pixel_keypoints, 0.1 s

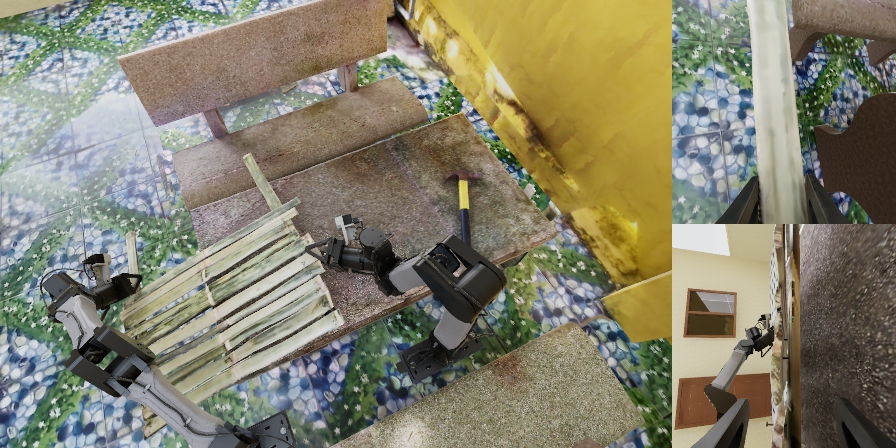R -58 75 905, -94 -10 33, 28 35 90, 64. L -617 172 1038, 17 -22 96, 88 -40 -25, 34. Camera 927, 0 -45 -89

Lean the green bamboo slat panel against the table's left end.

R516553506468532504481547512 L264621502300594507294597498
